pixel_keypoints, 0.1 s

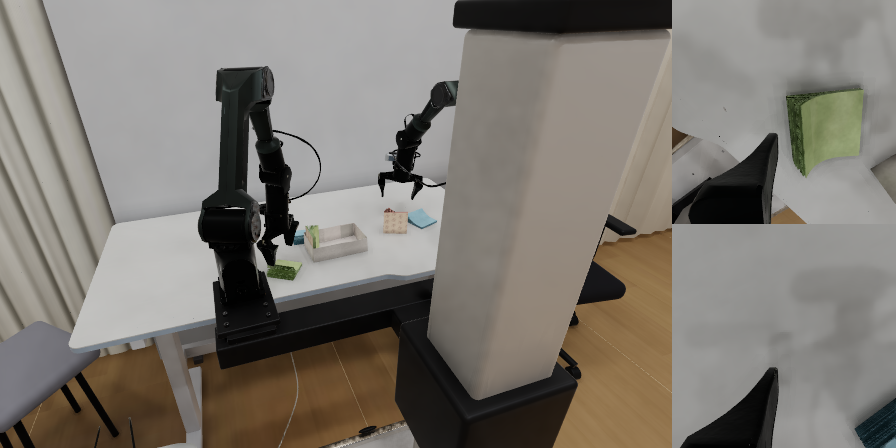R 217 -106 1377, -4 72 69, 100 9 -4, 99. L -154 74 1068, -1 88 48, 34 -45 83, 99. Camera 638, -2 -88 -48

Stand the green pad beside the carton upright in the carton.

R579408505555450501591459486 L444488502457529506440565497
